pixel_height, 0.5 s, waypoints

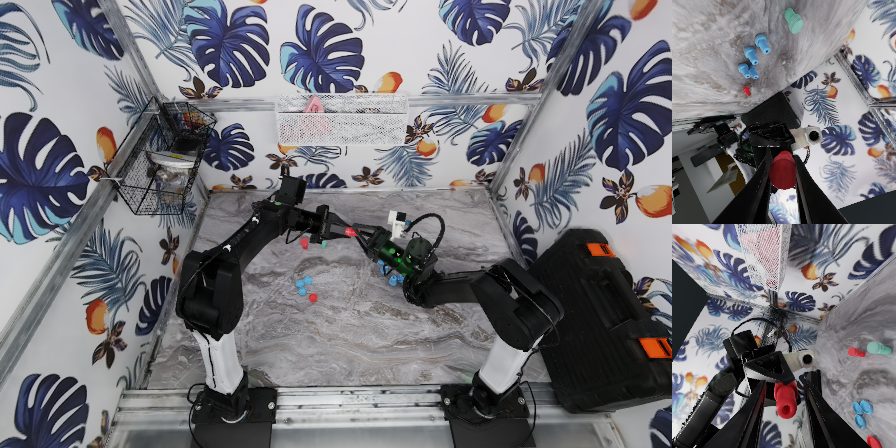R 46 653 509, -78 -11 62, 7 97 25, 40. L 17 658 509, 90 43 4, 20 -51 84, 25. Camera 881, -1 77 63, 100 2 0

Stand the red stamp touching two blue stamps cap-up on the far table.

R378239218498496470501 L328230204518512523494
